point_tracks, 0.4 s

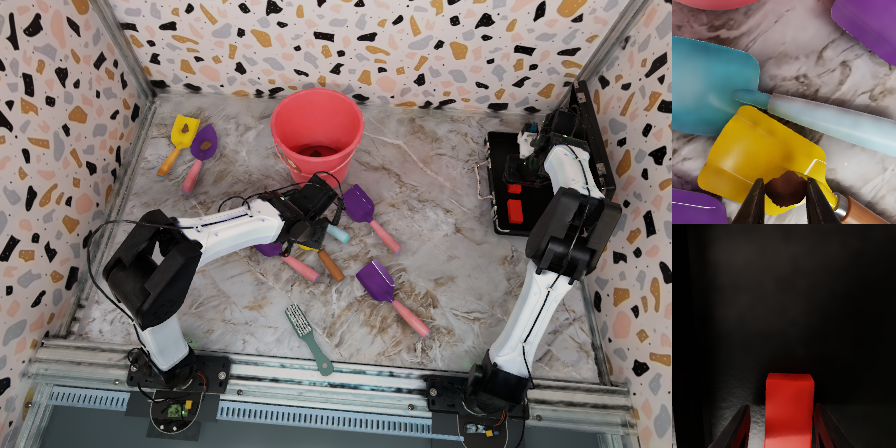R 462 -120 1043, 3 11 99, 99 11 -4, 42. L -65 18 943, 9 11 99, 94 31 -12, 23. Camera 891, 2 -46 -89
0: (536.4, 165.6, 0.924)
1: (502.5, 176.2, 1.044)
2: (526.8, 178.9, 1.042)
10: (298.6, 226.7, 0.824)
11: (316.7, 234.7, 0.940)
12: (299.5, 229.0, 0.945)

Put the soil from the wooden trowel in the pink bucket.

0: (535.8, 166.1, 0.925)
1: (502.1, 176.9, 1.046)
2: (526.6, 179.5, 1.043)
10: (298.5, 223.3, 0.811)
11: (317.2, 229.9, 0.928)
12: (301.4, 224.8, 0.933)
